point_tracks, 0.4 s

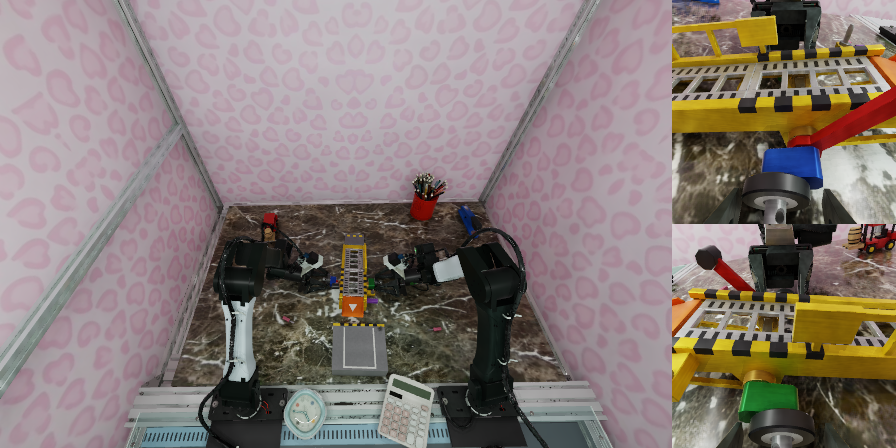R 146 199 954, -94 21 26, 7 -65 76, 52. L -35 195 962, 95 26 19, -3 67 -74, 51. Camera 876, -2 -65 -76
0: (414.1, 276.4, 0.922)
1: (379.2, 290.7, 0.927)
2: (378.1, 273.7, 0.981)
10: (292.1, 272.6, 0.940)
11: (325.3, 289.0, 0.936)
12: (326.6, 272.1, 0.989)

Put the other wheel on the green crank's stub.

0: (422.5, 275.3, 0.901)
1: (386.9, 290.5, 0.908)
2: (385.6, 273.3, 0.964)
10: (286.3, 268.7, 0.920)
11: (319.6, 286.6, 0.920)
12: (321.3, 269.3, 0.973)
